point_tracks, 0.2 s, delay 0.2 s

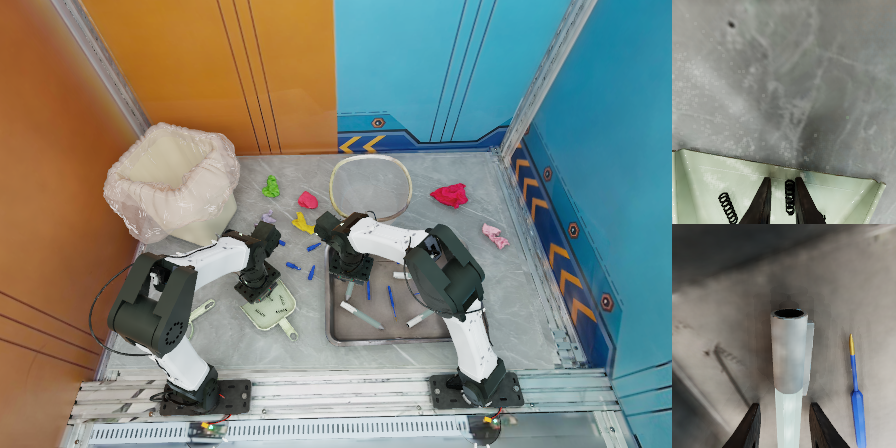R 42 151 971, 4 56 83, 96 21 -19, 34. L -192 189 954, 2 57 82, 64 -64 43, 17. Camera 912, -2 -55 -84
0: (351.3, 258.5, 0.871)
1: (342.0, 277.1, 0.976)
2: (361.2, 281.9, 0.966)
10: (254.9, 274.6, 0.855)
11: (269.2, 289.8, 0.962)
12: (259.0, 299.9, 0.946)

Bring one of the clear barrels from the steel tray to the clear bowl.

0: (351.3, 258.6, 0.871)
1: (348.0, 278.7, 0.973)
2: (355.1, 280.4, 0.969)
10: (254.9, 274.1, 0.857)
11: (267.1, 291.1, 0.961)
12: (261.6, 296.5, 0.952)
